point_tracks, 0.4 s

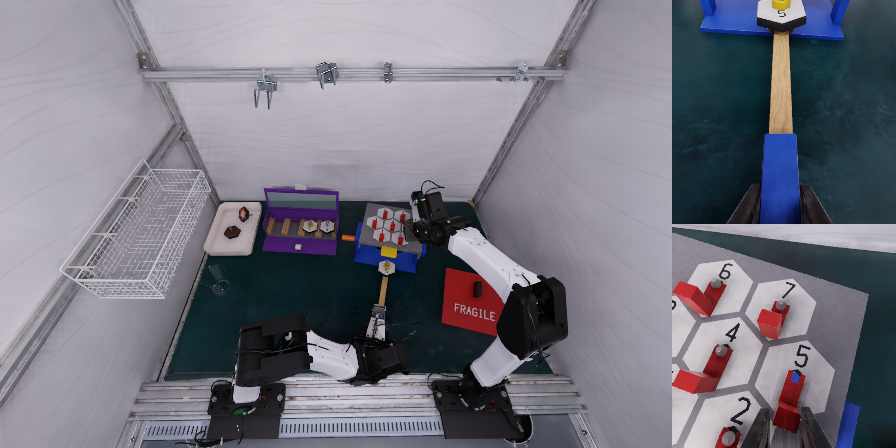R 252 16 896, -6 -1 100, 100 -8 6, 20. L 129 311 832, 26 -28 92, 96 14 -23, 20. Camera 887, 0 -66 -75
0: (426.5, 229.9, 0.776)
1: (406.3, 229.2, 0.895)
2: (418.0, 228.3, 0.897)
10: (372.7, 353.7, 0.721)
11: (384.7, 327.0, 0.827)
12: (371.5, 324.1, 0.837)

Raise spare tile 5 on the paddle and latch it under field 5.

0: (426.6, 229.9, 0.776)
1: (408.0, 229.1, 0.895)
2: (417.0, 228.4, 0.897)
10: (385.9, 343.4, 0.736)
11: (391.3, 318.7, 0.847)
12: (382.0, 315.9, 0.851)
